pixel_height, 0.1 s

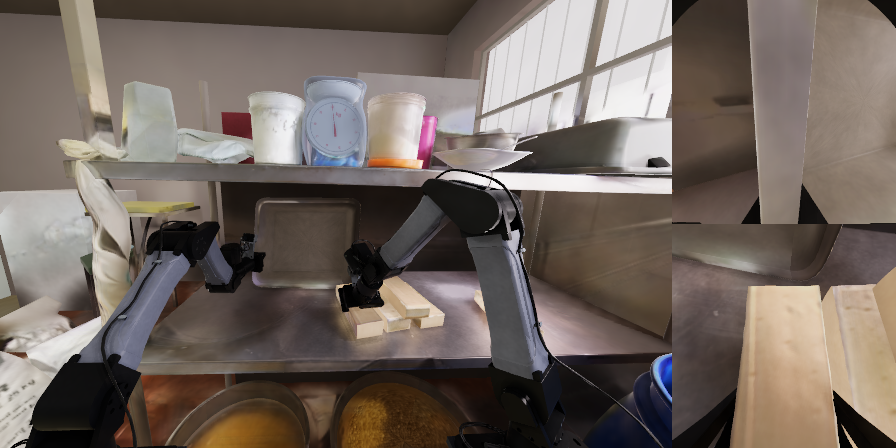R 68 382 655, -14 75 65, 97 -2 23, 76. L -297 303 889, 28 -6 96, 96 -1 -29, 5. Camera 424, 0 19 98, 100 -2 0

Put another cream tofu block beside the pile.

R355301051503500502498 L262253130504500501495
